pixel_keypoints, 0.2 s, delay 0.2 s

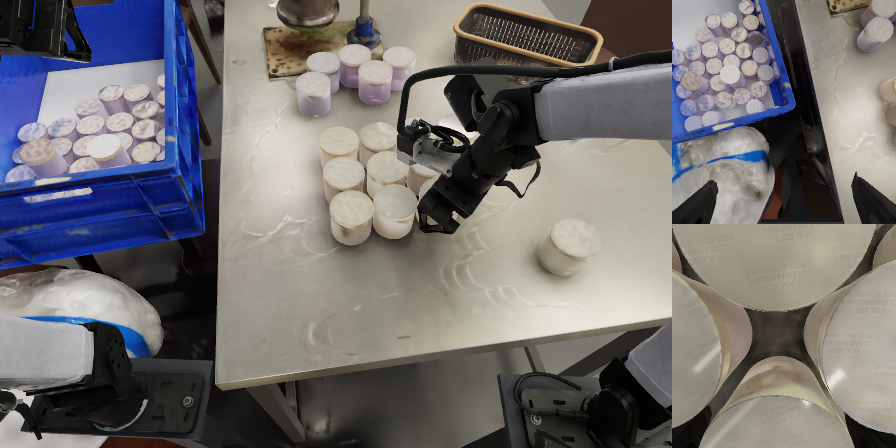R 164 -28 656, -22 39 90, 60 -67 44, 91. L -309 -179 431, 4 6 100, 100 5 -4, 92. Camera 565, -3 -55 -83

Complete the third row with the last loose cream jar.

R652392456590492463628419466 L110135499254244500151239500
